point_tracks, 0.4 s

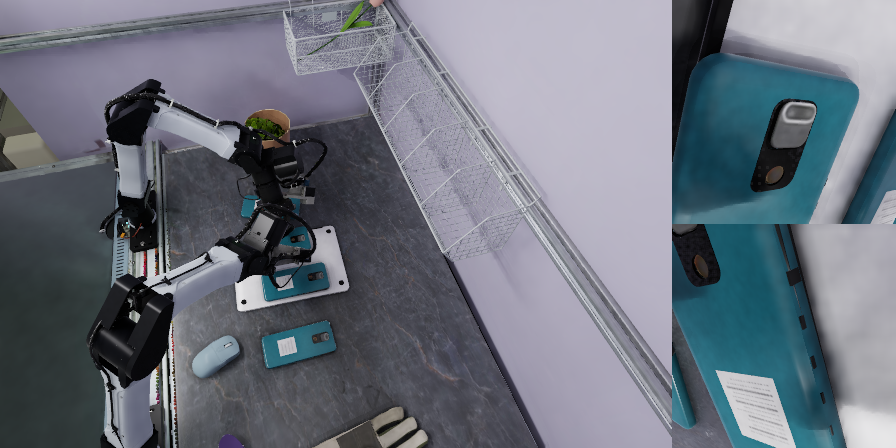R -178 65 1020, -6 -5 100, -7 100 4, 0. L -134 20 1049, 27 88 40, 48 23 -85, 0. Camera 929, 0 -57 -82
0: (259.7, 255.5, 0.900)
1: (266.0, 245.7, 1.019)
2: (265.5, 253.6, 1.020)
10: (269.2, 189.8, 1.002)
11: (285.9, 232.8, 1.041)
12: (283.1, 230.8, 1.057)

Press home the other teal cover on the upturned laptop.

0: (259.6, 265.4, 0.921)
1: (264.8, 259.3, 1.041)
2: (264.0, 267.1, 1.040)
10: (269.3, 193.9, 1.017)
11: (284.9, 236.0, 1.058)
12: (282.0, 233.9, 1.075)
